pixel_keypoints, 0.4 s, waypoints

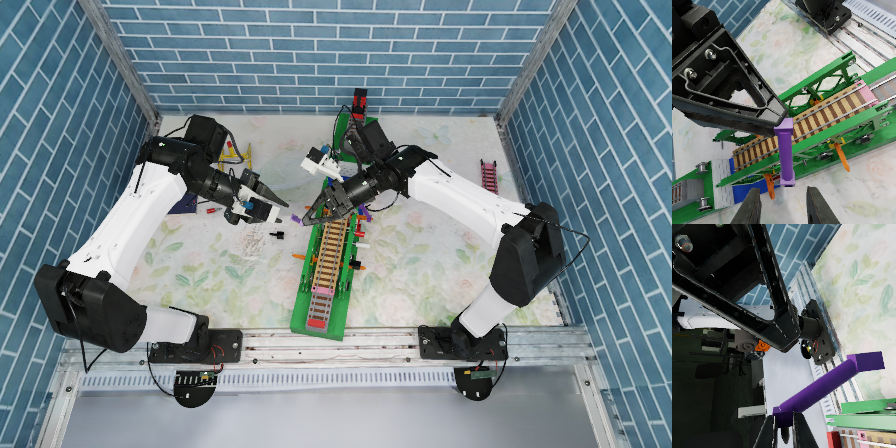R -52 -9 719, -86 50 8, 12 6 99, 12. L -113 -25 724, 79 34 51, -43 90 6, 30. Camera 890, 2 -49 -87

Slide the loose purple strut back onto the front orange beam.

R526447500473493508474494492 L398449532446504523458467526
